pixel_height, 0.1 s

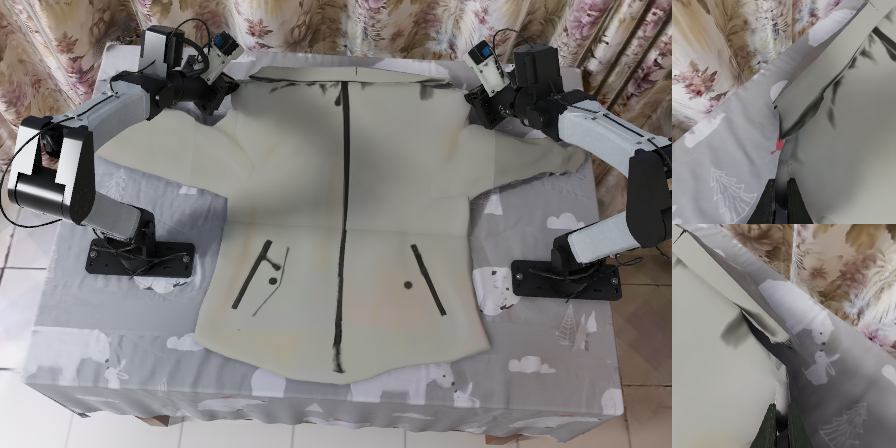R 265 1017 756, -48 65 58, 75 -3 66, 9. L -197 1016 781, 60 63 50, 61 5 -79, 10. Camera 1144, 0 90 43, 100 0 0

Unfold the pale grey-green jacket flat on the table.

R472100124498500500491 L232090124497500499490
